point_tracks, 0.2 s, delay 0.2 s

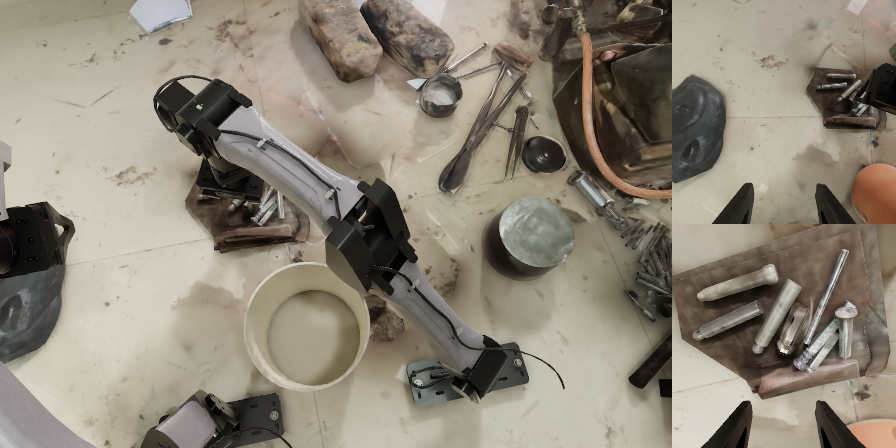R -168 -50 749, -8 35 94, 99 15 3, 46. L -342 9 502, -6 -16 99, 98 -18 3, 45. Camera 787, 0 -33 -94
0: (229.9, 162.5, 0.637)
1: (221.8, 192.5, 0.748)
2: (259.4, 198.1, 0.750)
10: (-36.7, 255.2, 0.383)
11: (72.9, 226.3, 0.502)
12: (17.4, 236.5, 0.501)

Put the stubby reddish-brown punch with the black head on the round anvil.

0: (229.5, 160.4, 0.639)
1: (223.1, 187.1, 0.753)
2: (260.6, 191.7, 0.755)
10: (-46.1, 254.2, 0.380)
11: (64.2, 226.2, 0.500)
12: (5.9, 236.0, 0.496)
